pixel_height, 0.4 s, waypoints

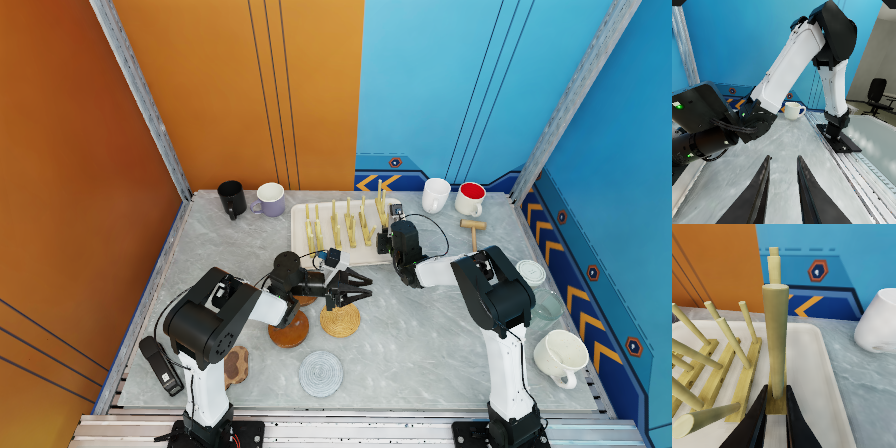R 157 807 668, -14 38 91, 99 2 15, 18. L 72 693 401, 100 -4 -9, -9 -11 -99, 28. Camera 874, 0 76 65, 100 0 0

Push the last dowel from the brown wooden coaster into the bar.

R384238026492501495482 L367287181501500500499
